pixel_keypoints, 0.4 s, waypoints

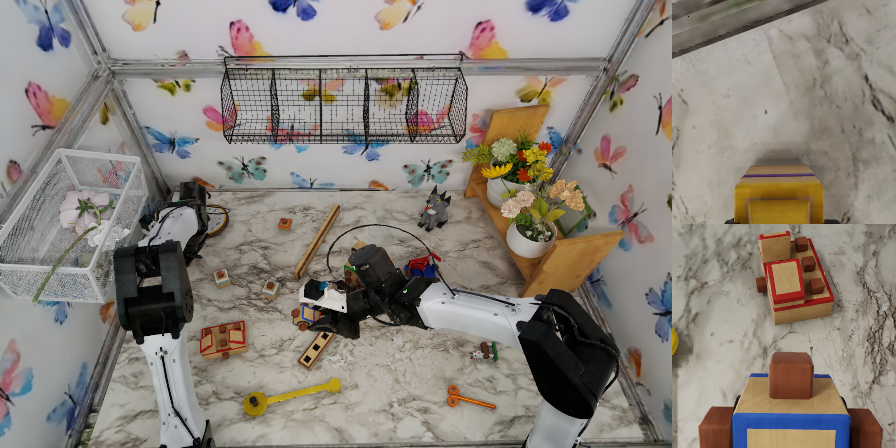R -45 196 807, -82 37 44, 0 -76 65, 31. L -393 83 1002, -46 43 77, 34 -72 60, 31. Camera 867, 0 -65 -76

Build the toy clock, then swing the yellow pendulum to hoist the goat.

R529619501478655507479632495 L349504444344528444336544452
